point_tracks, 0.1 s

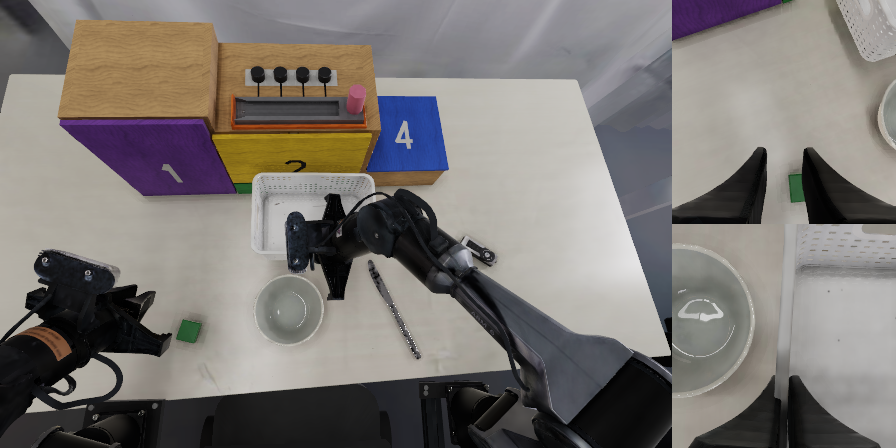R -35 52 596, -45 25 86, -4 -96 26, 2. L -268 99 467, 8 -19 98, 94 33 -1, 19. Camera 707, 9 -30 -95
0: (348.8, 239.0, 0.493)
1: (315.8, 260.2, 0.593)
2: (315.5, 247.5, 0.599)
10: (62.2, 343.7, 0.350)
11: (151.5, 301.5, 0.467)
12: (125.0, 292.0, 0.468)

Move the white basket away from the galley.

0: (397.6, 244.4, 0.468)
1: (354.0, 262.5, 0.570)
2: (353.8, 250.6, 0.575)
10: (62.2, 343.7, 0.350)
11: (151.8, 301.5, 0.467)
12: (124.7, 291.9, 0.468)
